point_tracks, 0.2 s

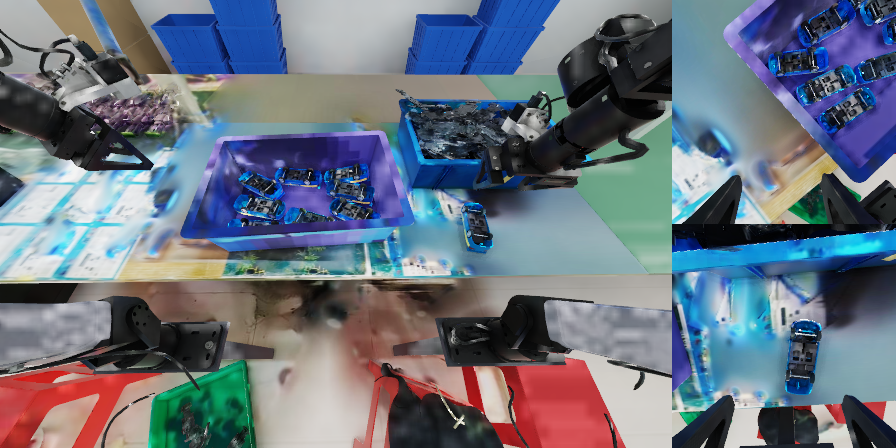R 327 -80 405, 1 29 96, 100 6 -3, 87. L -348 -119 353, 28 19 94, 79 51 -34, 64. Camera 458, 1 -55 -84
0: (565.7, 143.1, 0.291)
1: (473.8, 182.2, 0.407)
2: (529.2, 185.0, 0.404)
10: (9.9, 103.4, 0.240)
11: (145.4, 165.1, 0.339)
12: (123.3, 145.7, 0.367)

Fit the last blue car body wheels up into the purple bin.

0: (554.6, 168.2, 0.326)
1: (473.6, 195.7, 0.445)
2: (526.3, 201.9, 0.437)
10: (10.0, 103.3, 0.240)
11: (145.5, 165.0, 0.339)
12: (123.4, 145.7, 0.367)
